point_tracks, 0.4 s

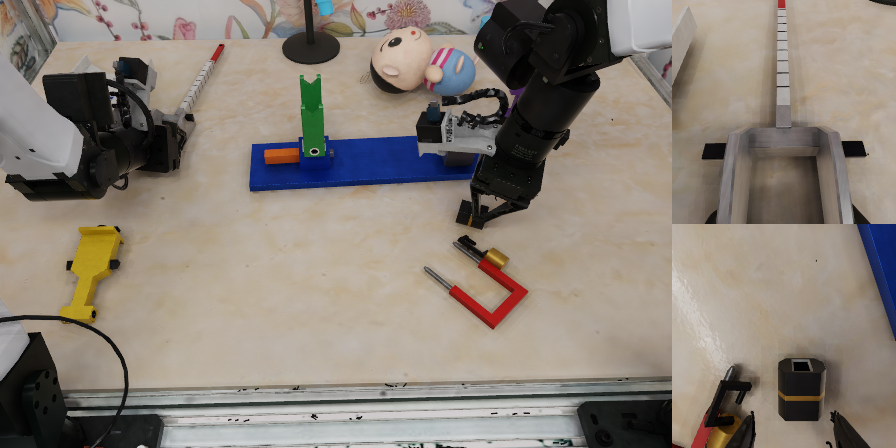R 187 -31 579, -16 57 80, 37 -72 59, 46. L -266 -135 707, 13 -34 93, 99 11 -10, 56. Camera 481, -1 -63 -77
0: (532.1, 129.5, 0.483)
1: (479.6, 218.5, 0.560)
2: (489.1, 182.3, 0.599)
10: (118.7, 151.3, 0.596)
11: (186.7, 138.4, 0.704)
12: (139.7, 133.7, 0.711)

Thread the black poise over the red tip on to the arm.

0: (532.4, 129.7, 0.483)
1: (480.2, 218.5, 0.560)
2: (489.5, 182.7, 0.598)
10: (87.4, 136.6, 0.546)
11: (161.0, 125.3, 0.655)
12: (120.6, 121.4, 0.661)
